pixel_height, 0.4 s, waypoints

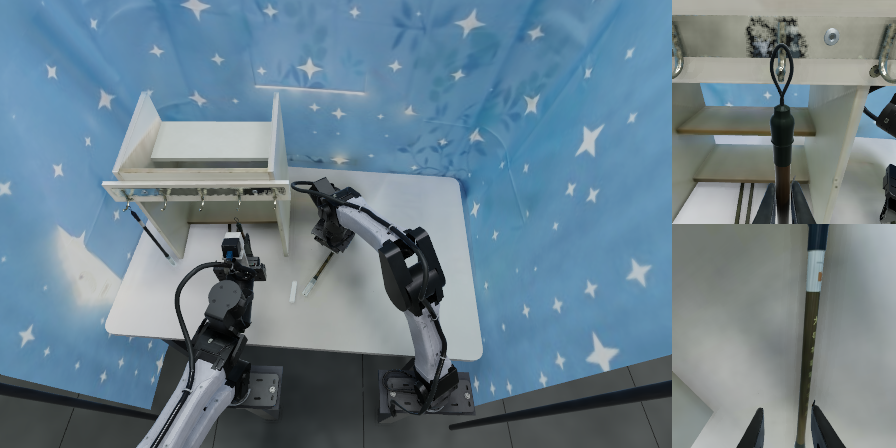R 0 896 491, -12 99 10, 85 15 -50, 30. L -190 702 398, -5 1 100, 100 0 5, 9. Camera 947, 2 85 53, 100 -2 0

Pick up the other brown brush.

R330248043498501499501 L244232240499500500491
